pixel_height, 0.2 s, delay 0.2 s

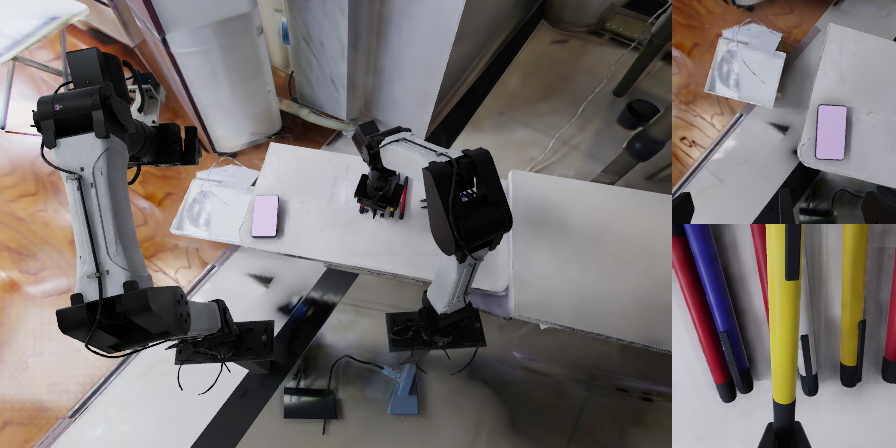R 89 799 453, -1 100 0, 94 1 -34, 9. L -306 537 423, -1 88 47, 100 -2 4, 95. Camera 841, -1 89 46, 100 1 0

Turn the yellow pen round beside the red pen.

R393214046498544499494 L171154304500500500501
